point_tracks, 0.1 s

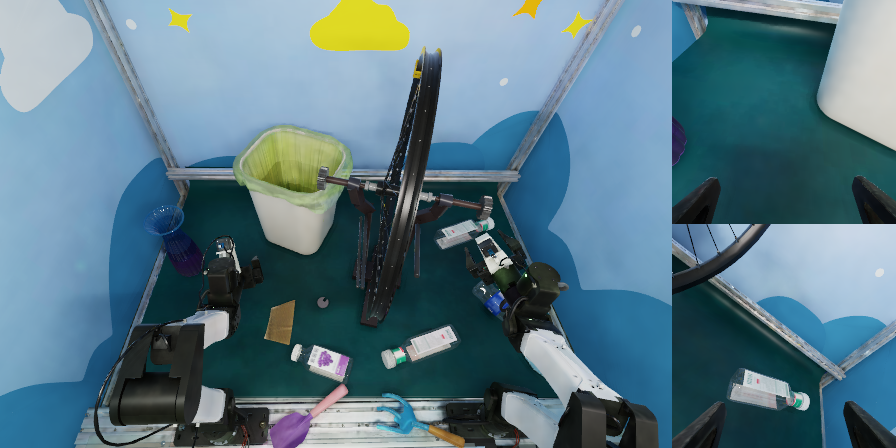R 373 48 820, -17 -70 70, 80 -51 -32, 83. L -270 106 907, -11 -40 91, 99 -16 4, 90. Camera 870, 3 -62 -79
0: (510.7, 282.6, 0.736)
1: (465.9, 253.3, 0.837)
2: (504.6, 233.0, 0.804)
10: (230.6, 287.4, 0.798)
11: (258.5, 259.0, 0.909)
12: (218.9, 265.6, 0.905)

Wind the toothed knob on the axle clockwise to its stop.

0: (522.4, 279.7, 0.700)
1: (472.0, 251.3, 0.799)
2: (506.7, 223.6, 0.751)
